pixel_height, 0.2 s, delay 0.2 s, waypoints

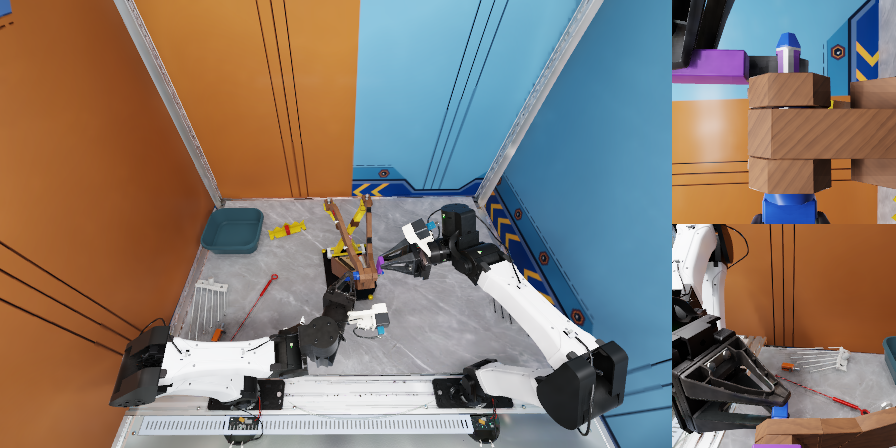R 105 548 346, -98 11 -15, -15 2 99, 19. L 23 594 327, 34 2 94, -3 100 -1, 22. Camera 876, -1 76 64, 100 1 0

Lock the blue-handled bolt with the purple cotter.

R385262326502502501481 L349279282500500500478
